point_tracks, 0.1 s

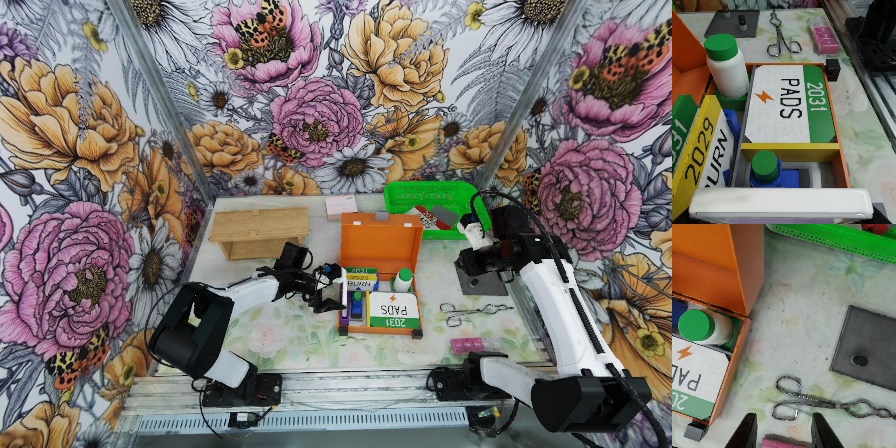R 346 102 761, -13 23 96, 96 -21 18, 33. L 17 199 821, 89 32 33, -4 77 -64, 81. Camera 881, 0 -65 -76
0: (495.4, 257.0, 0.646)
1: (456.4, 264.5, 0.756)
2: (473.9, 259.9, 0.766)
10: (303.4, 282.8, 0.781)
11: (341.6, 310.0, 0.788)
12: (342.3, 277.5, 0.853)

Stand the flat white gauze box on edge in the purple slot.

0: (495.4, 257.0, 0.646)
1: (456.2, 264.6, 0.756)
2: (473.9, 259.8, 0.766)
10: (304.2, 282.9, 0.787)
11: (342.0, 303.3, 0.807)
12: (342.4, 284.0, 0.846)
